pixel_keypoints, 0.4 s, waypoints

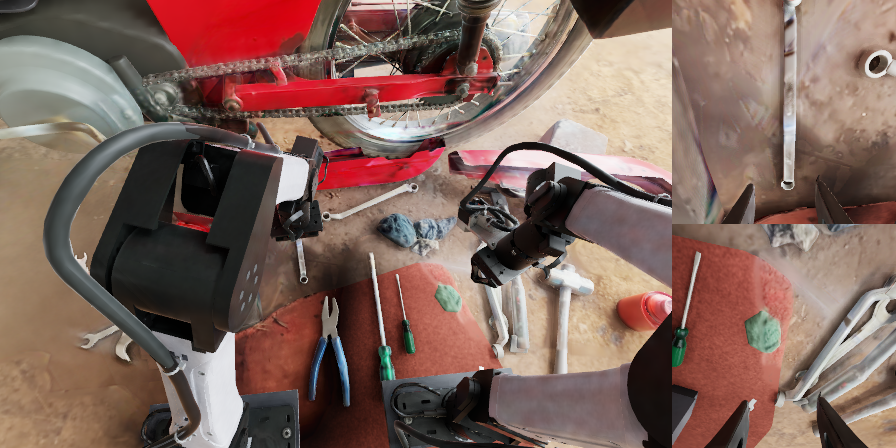R 285 90 586, -6 45 89, 86 -43 27, 44. L -87 23 666, -8 38 92, 98 -15 15, 38. Camera 703, 6 -44 -90

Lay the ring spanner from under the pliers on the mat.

R686535500635583499661558501 L457478533475508529446514530
